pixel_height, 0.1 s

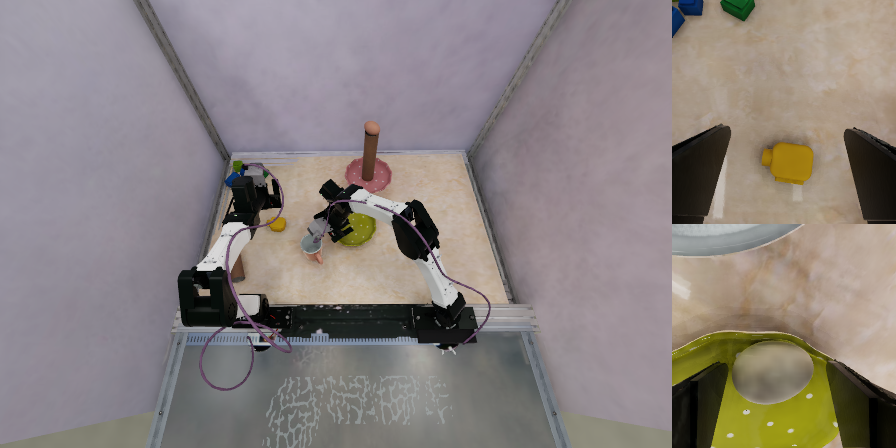R -33 926 503, -38 92 -7, -62 -20 76, 74. L -276 776 564, 1 45 89, 100 0 -1, 86. Camera 965, -3 87 49, 100 3 0

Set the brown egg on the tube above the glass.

R335229033499500498499 L266194189
